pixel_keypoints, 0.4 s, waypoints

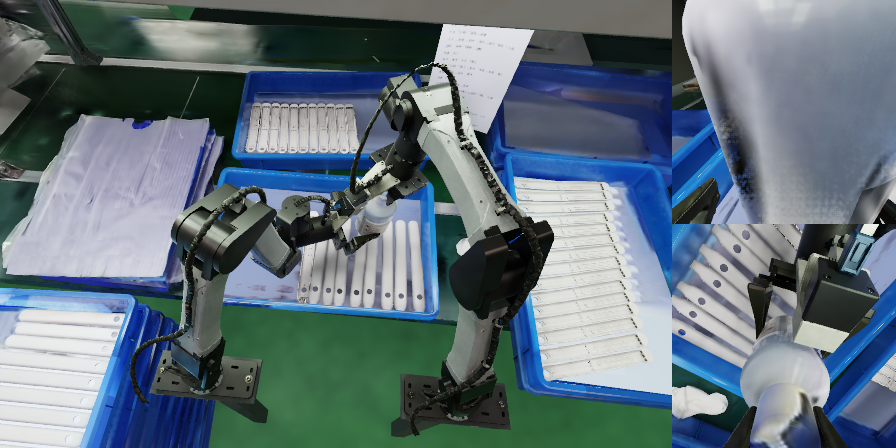R 97 -61 764, -19 45 87, -57 -77 27, 37. L 71 -17 880, 93 -24 27, 32 89 -31, 93. Camera 874, 2 -53 -85

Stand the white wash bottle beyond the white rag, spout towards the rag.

R573401499554461506549448494 L459510464519526462502455468
